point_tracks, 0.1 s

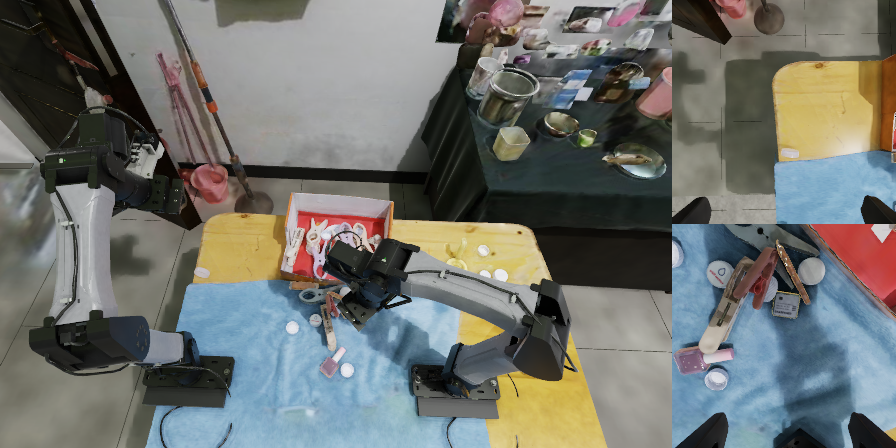R 63 181 804, -6 45 89, 75 -57 34, 76. L -365 -50 756, 1 12 99, 100 6 -2, 92. Camera 923, 3 -55 -83
0: (373.0, 290.6, 0.697)
1: (348.7, 320.3, 0.788)
2: (380.0, 292.2, 0.820)
10: (126.8, 187.4, 0.636)
11: (187.2, 201.3, 0.755)
12: (133.9, 198.4, 0.757)

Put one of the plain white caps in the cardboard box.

0: (367.4, 306.1, 0.696)
1: (346.4, 335.8, 0.785)
2: (374.4, 308.6, 0.817)
